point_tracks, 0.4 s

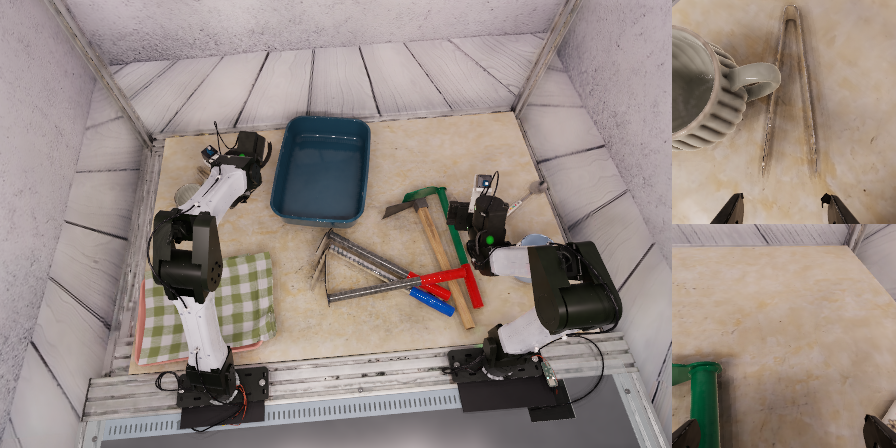R 355 -56 1031, 15 -54 83, 99 5 -15, 93. L -271 -88 1048, -42 7 91, 66 -66 36, 52. Camera 960, -2 -48 -88
0: (480.1, 227.8, 0.932)
1: (450.7, 201.3, 1.040)
2: (496.3, 203.0, 1.023)
10: (242.0, 182.8, 0.939)
11: (243.0, 181.9, 1.061)
12: (222.1, 199.1, 1.035)

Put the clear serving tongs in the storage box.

10: (240.4, 184.1, 0.987)
11: (242.0, 182.2, 1.108)
12: (222.0, 198.5, 1.084)
